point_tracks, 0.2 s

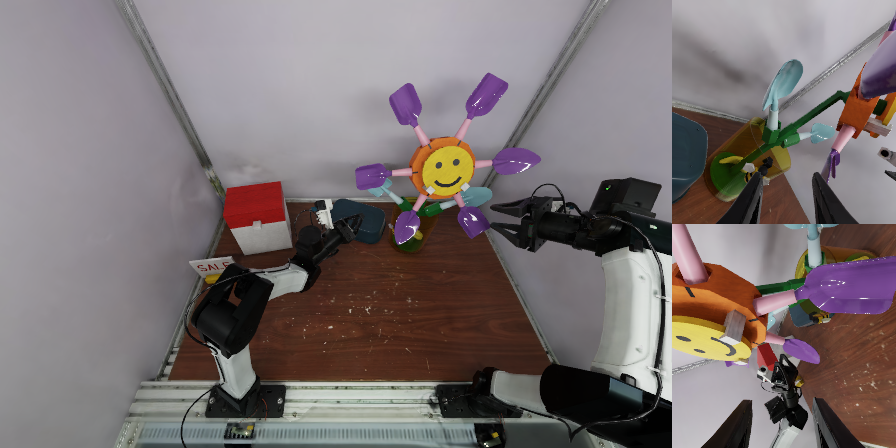R 380 -17 565, -53 -22 82, 25 88 40, 42. L 65 -18 740, 73 -59 33, 33 -12 -94, 40. Camera 800, -1 -64 -77
0: (564.5, 229.0, 0.467)
1: (497.8, 205.0, 0.552)
2: (497.3, 228.4, 0.577)
10: (328.2, 242.3, 0.700)
11: (361.4, 216.8, 0.712)
12: (353.3, 219.6, 0.768)

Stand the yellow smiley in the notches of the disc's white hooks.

done
